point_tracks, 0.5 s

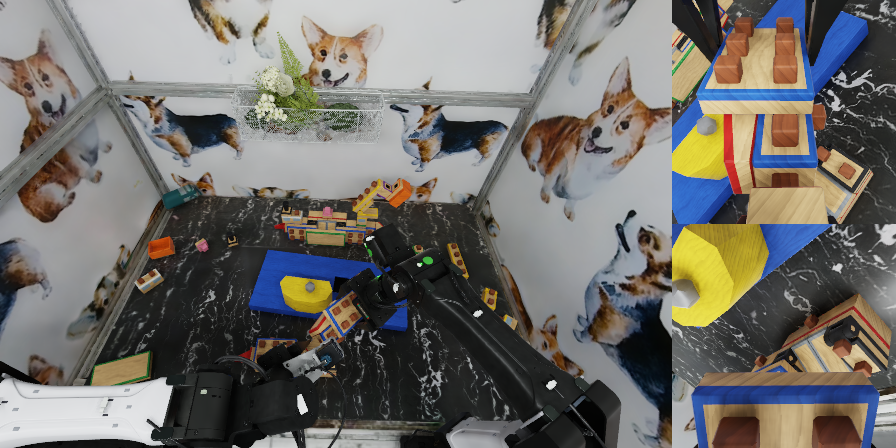R 30 183 641, -53 48 70, 55 82 -14, 63. L -48 241 561, 41 -11 90, 55 82 -15, 31. Camera 803, 2 -65 -76
0: (386.1, 291.7, 0.557)
1: (339.0, 292.9, 0.647)
2: (360.8, 326.4, 0.636)
10: (271.4, 392.0, 0.452)
11: (317.6, 364.8, 0.557)
12: (303.1, 340.6, 0.565)

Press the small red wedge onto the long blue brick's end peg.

0: (386.0, 292.0, 0.556)
1: (344.3, 300.9, 0.644)
2: (355.2, 317.9, 0.638)
10: (274.6, 389.3, 0.456)
11: (315.3, 354.8, 0.564)
12: (309.6, 345.4, 0.566)
